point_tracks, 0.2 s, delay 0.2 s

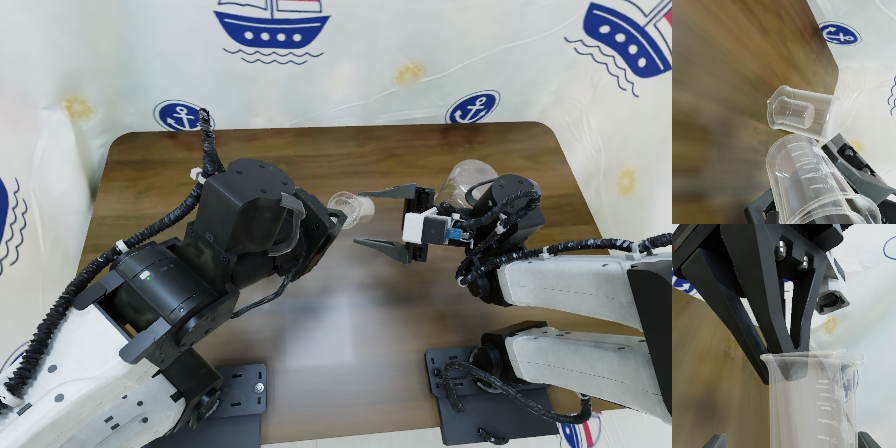R 40 -9 486, -100 -9 -1, 9 -99 -11, 63. L 0 -5 457, 59 -24 77, 47 -68 -57, 11. Camera 607, 5 -44 -90
0: (446.8, 225.8, 0.487)
1: (361.0, 246.2, 0.490)
2: (366.9, 189.3, 0.481)
10: (270.7, 246.3, 0.365)
11: (341.4, 212.5, 0.449)
12: (330.9, 227.9, 0.466)

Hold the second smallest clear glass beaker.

0: (437.1, 221.4, 0.484)
1: (350.7, 241.0, 0.488)
2: (357.0, 183.8, 0.478)
10: (270.7, 246.4, 0.365)
11: (339.6, 215.2, 0.452)
12: (332.7, 225.3, 0.463)
